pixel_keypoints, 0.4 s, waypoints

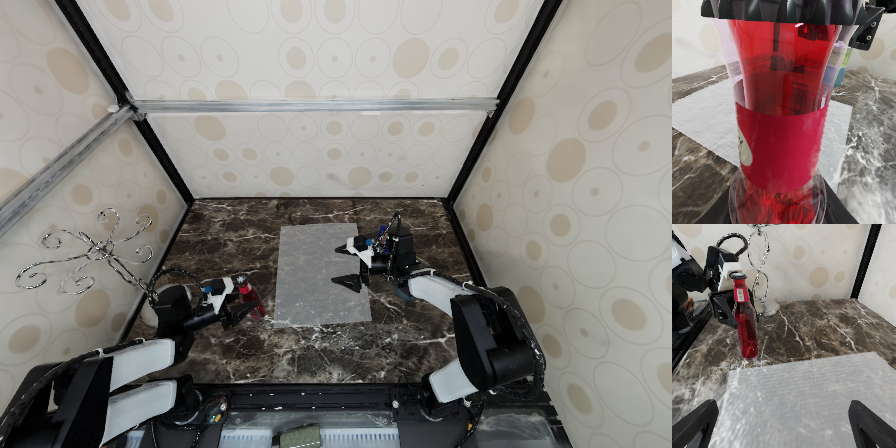R 6 115 709, -98 4 20, 10 -75 65, 94. L -242 207 714, 84 -26 48, 53 62 -58, 49. Camera 797, 1 -64 -77

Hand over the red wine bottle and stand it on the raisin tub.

R545560500500590496504534503 L366627475415605492411594457
